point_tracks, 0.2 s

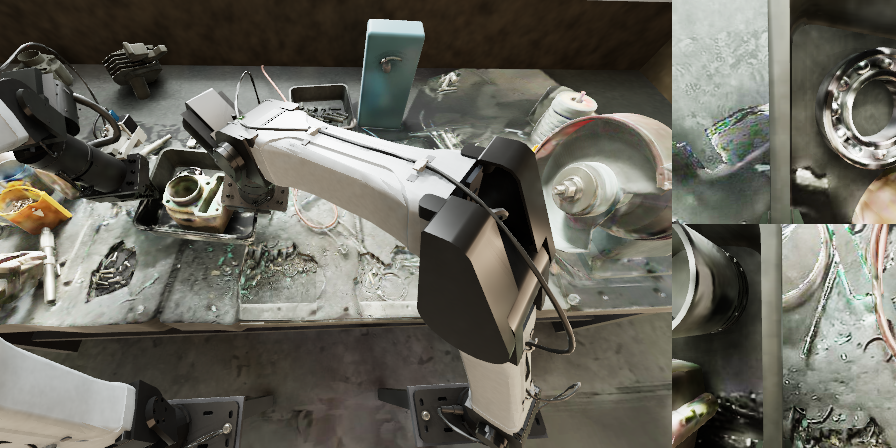R -149 -41 521, -25 18 95, 97 11 24, 6. L -352 -59 523, 10 21 97, 99 -11 -8, 8. Camera 538, 3 -50 -86
0: (256.4, 181.7, 0.407)
1: (250.8, 201.7, 0.518)
2: (264.9, 203.4, 0.524)
10: (90.3, 167.0, 0.407)
11: (158.3, 192.2, 0.522)
12: (144.9, 194.0, 0.524)

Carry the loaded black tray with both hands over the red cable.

0: (235.0, 191.1, 0.407)
1: (240.4, 207.8, 0.522)
2: (251.2, 209.0, 0.526)
10: (78.3, 167.4, 0.415)
11: (147.8, 191.7, 0.530)
12: (138.5, 192.6, 0.533)
